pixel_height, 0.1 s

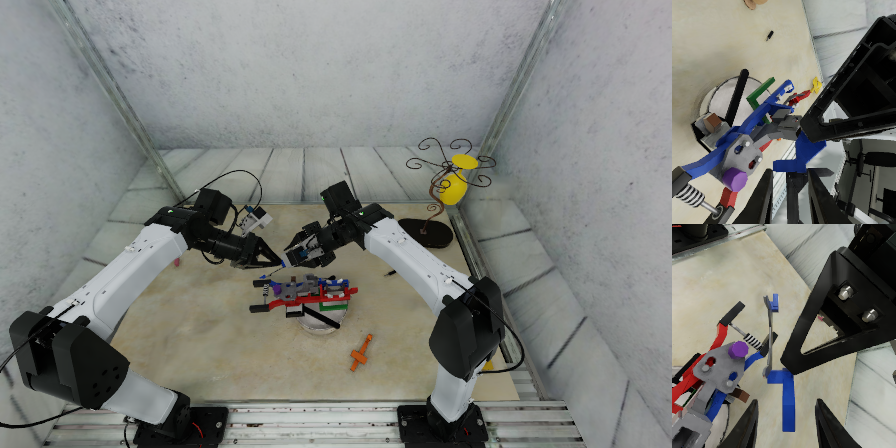R -104 538 367, -82 57 -5, -45 -59 67, 42. L -148 541 353, 82 57 0, 54 -78 -31, 22. Camera 792, 0 75 66, 100 0 0

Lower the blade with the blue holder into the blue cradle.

R293256254500500500495 L275261251500500500478
